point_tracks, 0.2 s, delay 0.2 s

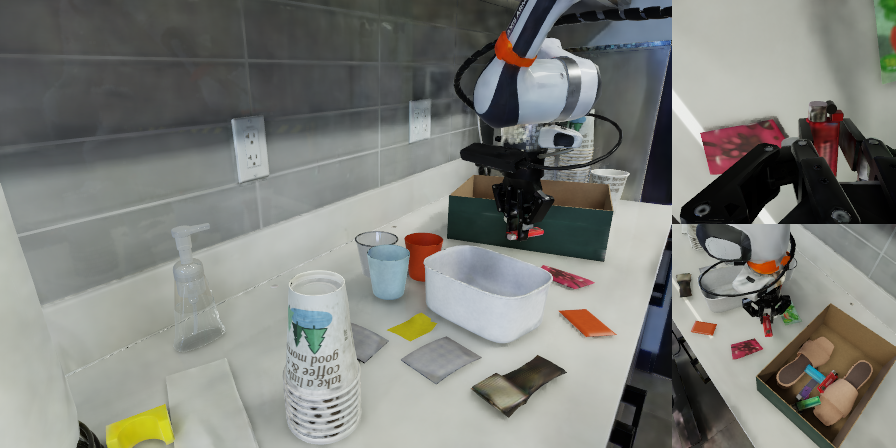R 359 16 814, 6 94 33, -34 -29 90, 23. Camera 373, -4 -95 -32
0: (522.5, 172.3, 0.775)
1: (525.4, 235.4, 0.795)
2: (509.3, 228.7, 0.833)

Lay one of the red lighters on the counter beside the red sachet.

0: (520.9, 203.7, 0.807)
1: (519.8, 261.3, 0.838)
2: (512.8, 257.7, 0.856)
